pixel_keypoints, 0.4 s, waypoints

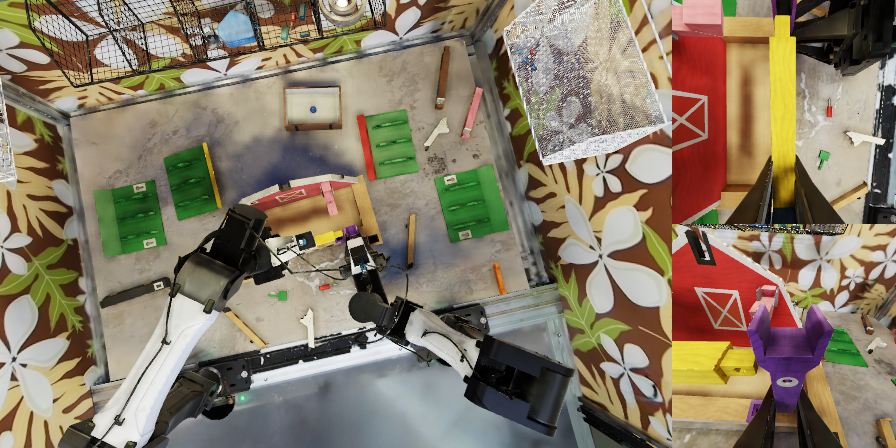R 37 22 755, -28 -90 32, 95 -31 -4, 18. L -108 57 711, 41 -5 91, 30 95 -8, 20. Camera 867, 0 -8 -100

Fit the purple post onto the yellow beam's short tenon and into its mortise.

R530588498510516497519511498 L414552500451546501449533499
